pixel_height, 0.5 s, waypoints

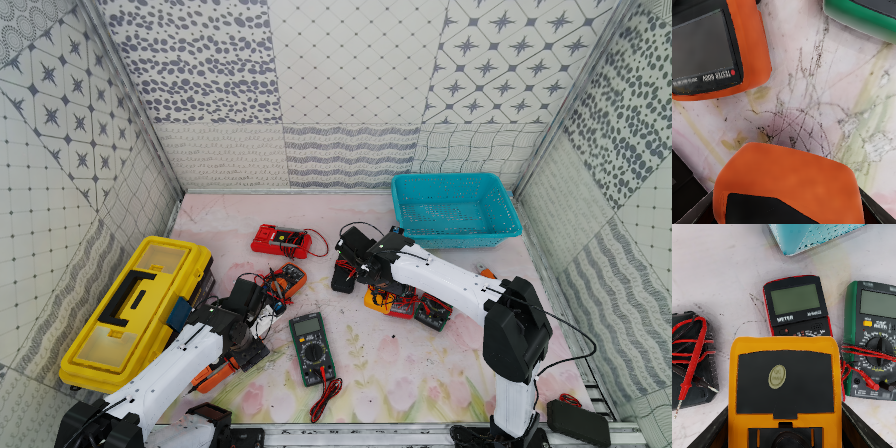R 132 768 450, 25 87 43, 91 -7 -40, 68. L -213 829 311, -9 96 26, 64 26 -72, 81. Camera 889, 0 78 63, 100 -1 0

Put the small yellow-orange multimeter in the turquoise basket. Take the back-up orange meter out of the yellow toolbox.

R409245187505488507459 L254346068500538500459
